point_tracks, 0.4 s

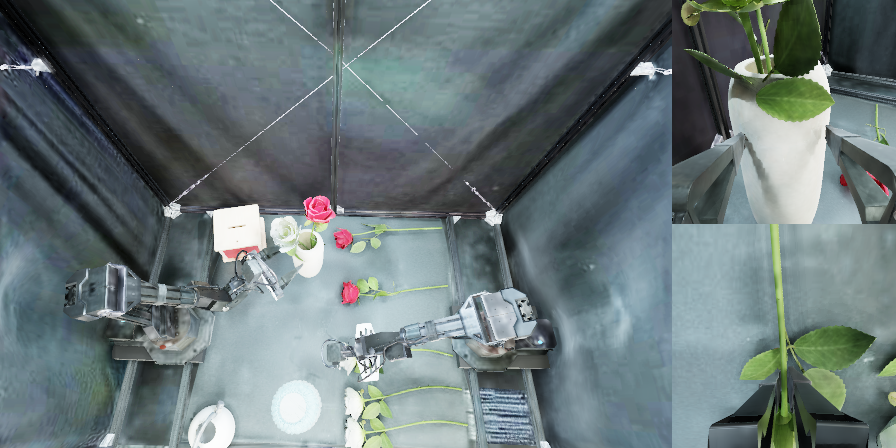R 100 393 1049, 6 44 90, 7 89 -44, 2. L -121 95 996, 82 -50 28, 57 75 -34, 61. Camera 1149, 2 -44 -90
0: (370.6, 350.3, 0.942)
1: (368.9, 350.9, 1.054)
2: (369.7, 358.9, 1.044)
10: (256.3, 280.3, 0.962)
11: (301.1, 268.5, 0.982)
12: (285.9, 246.4, 1.010)

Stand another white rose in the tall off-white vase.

0: (363.1, 346.7, 0.889)
1: (362.1, 348.2, 1.001)
2: (362.8, 355.6, 0.992)
10: (256.3, 280.4, 0.962)
11: (301.1, 268.6, 0.982)
12: (286.0, 246.5, 1.010)
